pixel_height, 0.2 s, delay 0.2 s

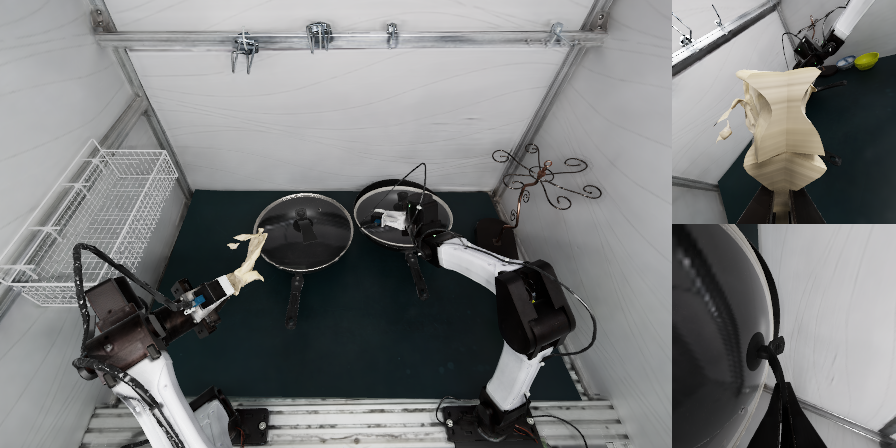R 217 691 652, 1 39 92, -4 -92 39, 5. L -188 542 306, 65 26 71, 53 51 -67, 9. Camera 883, 1 76 65, 100 -1 0

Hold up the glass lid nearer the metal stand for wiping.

R414183283523500512495 L233285340500500500491
